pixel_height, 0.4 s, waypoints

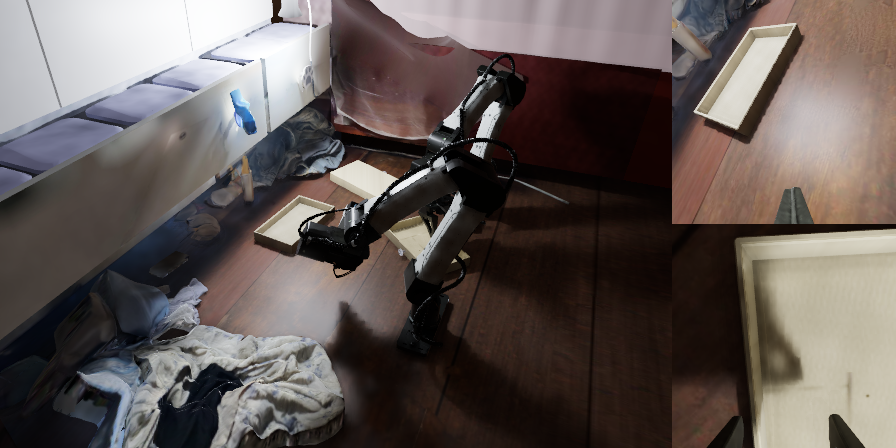R 281 805 1140, 9 96 -28, -92 -2 -39, 50. L -10 742 992, -16 51 85, 92 40 -6, 0. Camera 851, 0 56 83, 100 0 0

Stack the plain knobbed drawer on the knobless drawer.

R439235028507501500501 L335243121503501501500
